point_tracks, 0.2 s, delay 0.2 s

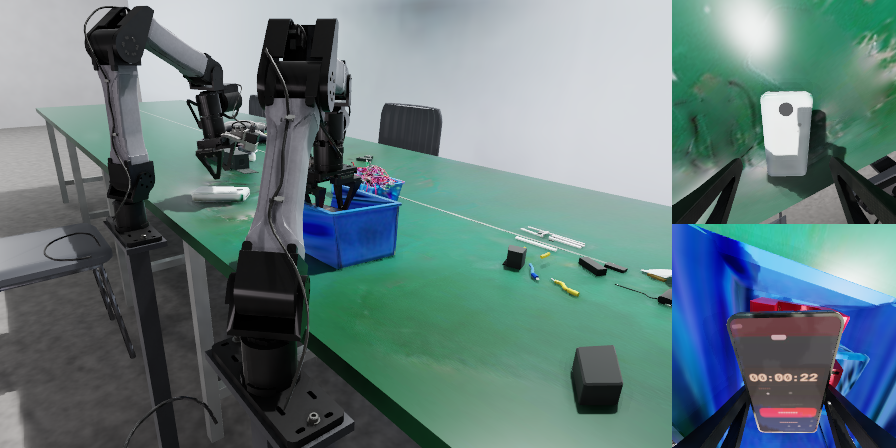R -14 -25 904, 0 95 32, 71 -23 67, 74. L -301 -143 1197, 12 94 33, -6 34 -94, 92. Camera 361, 0 -94 -35
0: (328.6, 151.5, 0.866)
1: (311.5, 216.6, 0.873)
2: (345.3, 206.7, 0.936)
10: (212.5, 124.0, 1.157)
11: (215.5, 174.9, 1.145)
12: (228.1, 165.2, 1.249)

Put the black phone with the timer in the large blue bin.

0: (329.8, 155.0, 0.867)
1: (321.0, 217.4, 0.892)
2: (340.1, 211.2, 0.926)
10: (212.6, 124.1, 1.157)
11: (215.6, 175.0, 1.145)
12: (228.3, 165.2, 1.250)
